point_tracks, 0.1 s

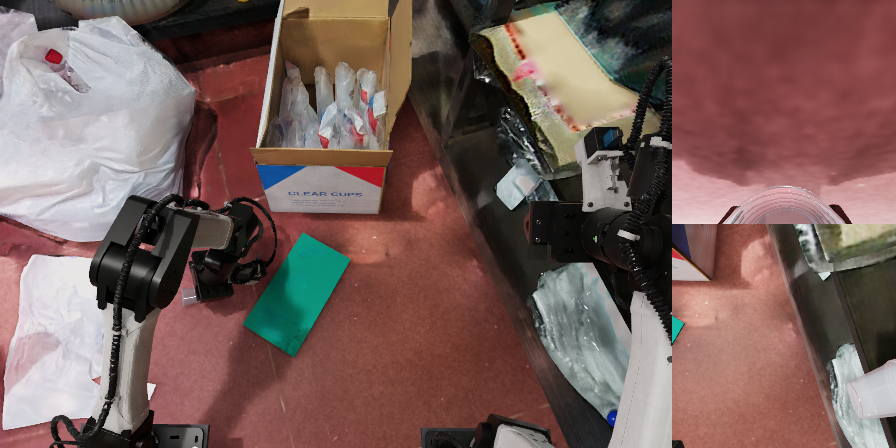R 292 0 639, 1 -12 99, 100 -1 -1, 94. L -278 139 1061, -43 49 76, 30 87 -39, 38. Camera 1055, 0 -39 -92
0: (620.0, 237.7, 0.520)
1: (522.7, 224.2, 0.640)
2: (613.9, 223.5, 0.638)
10: (217.0, 266.1, 0.970)
11: (205.4, 303.6, 1.050)
12: (199.8, 277.9, 1.073)

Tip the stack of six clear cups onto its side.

0: (620.0, 237.7, 0.520)
1: (522.7, 224.3, 0.640)
2: (613.9, 223.5, 0.638)
10: (217.4, 265.5, 0.970)
11: (205.6, 302.3, 1.051)
12: (200.2, 277.5, 1.072)
